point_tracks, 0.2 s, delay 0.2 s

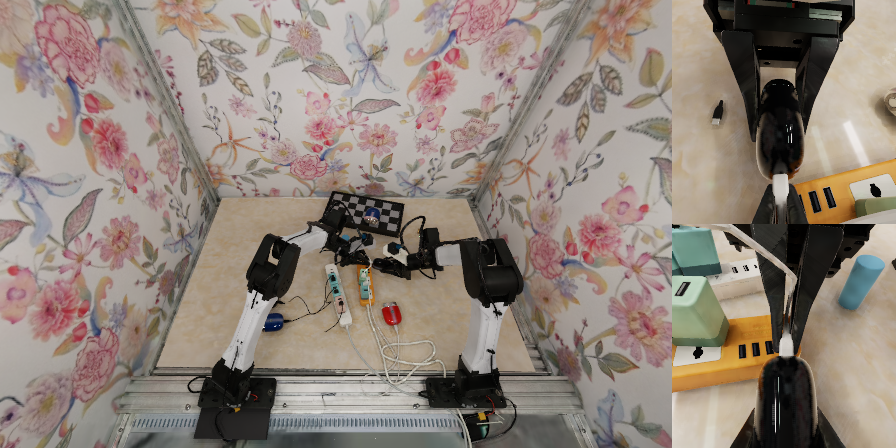R 169 148 992, -85 20 48, 16 -78 60, 33. L 111 134 989, 82 49 29, -19 72 -66, 8. Camera 890, -1 -64 -77
0: (417.3, 261.5, 0.934)
1: (383.2, 272.5, 0.976)
2: (384.1, 259.5, 1.008)
10: (339.5, 246.3, 0.954)
11: (366.9, 265.3, 0.979)
12: (367.8, 258.8, 0.998)

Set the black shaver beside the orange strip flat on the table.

0: (423.7, 261.8, 0.929)
1: (389.5, 272.1, 0.975)
2: (390.0, 261.7, 1.001)
10: (339.1, 244.9, 0.949)
11: (366.9, 262.9, 0.978)
12: (367.6, 258.3, 0.991)
